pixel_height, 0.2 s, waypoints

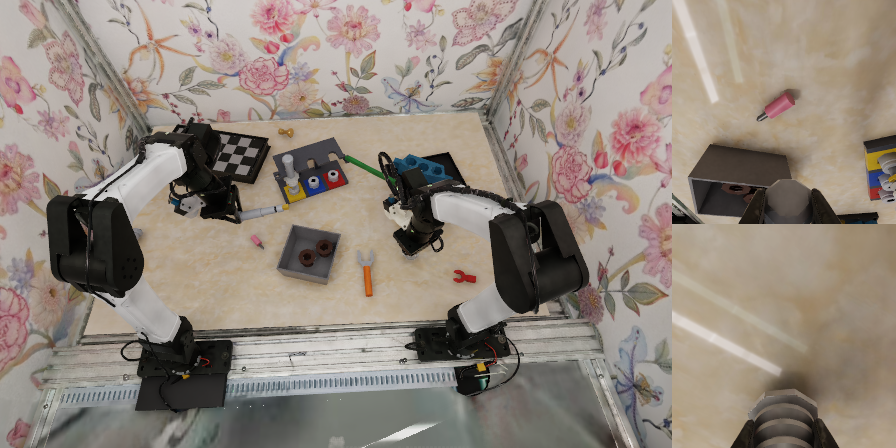R 168 794 425, -3 99 10, 84 -2 55, 33. L -257 710 473, 28 96 2, -3 -1 100, 27. Camera 834, -2 85 53, 100 3 0

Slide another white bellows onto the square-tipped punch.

R413241072516500506467 L237216123499500499473
